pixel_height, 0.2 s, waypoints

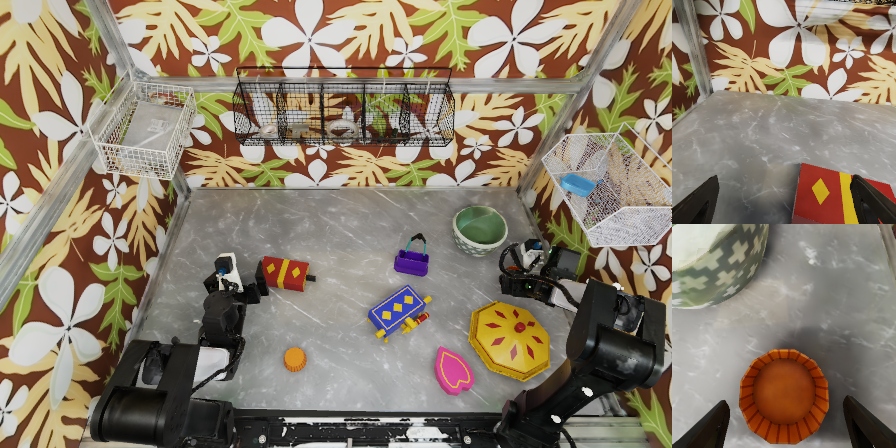R 493 860 489, 3 80 60, 100 2 -9, 79. L -234 754 466, -4 14 99, 100 -6 5, 92. Camera 888, 0 78 63, 100 0 0

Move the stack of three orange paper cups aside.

R515276021503503498499
